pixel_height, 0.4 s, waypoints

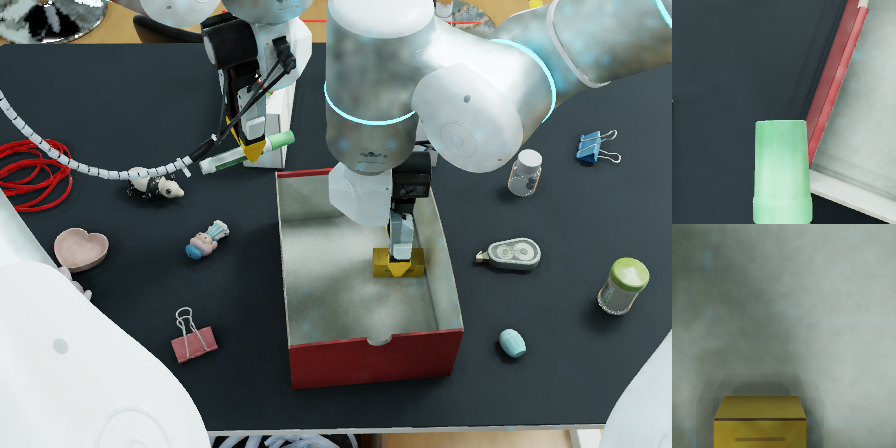R 90 812 595, 0 100 0, -1 0 100, 38. L -100 685 665, 0 100 0, 45 0 -89, 17. Camera 843, 1 78 62, 100 -1 0

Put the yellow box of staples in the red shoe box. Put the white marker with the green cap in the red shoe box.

R414207128500499500499 L248147159500500500483
